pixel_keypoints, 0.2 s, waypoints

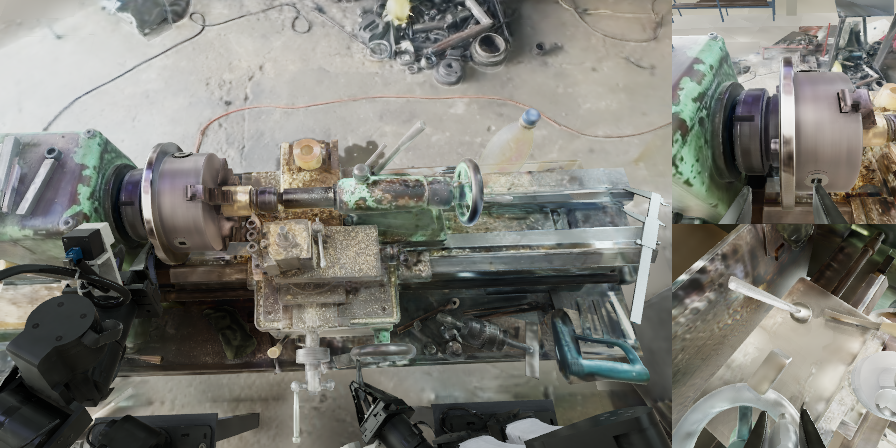R 43 299 745, -59 -47 66, -60 -28 -75, 17. L -282 40 572, -4 -70 71, 100 -4 2, 35. Camera 1766, -1 -39 -92

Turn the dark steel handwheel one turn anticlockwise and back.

R557825492529744508520745531 L269655500322541500279544500
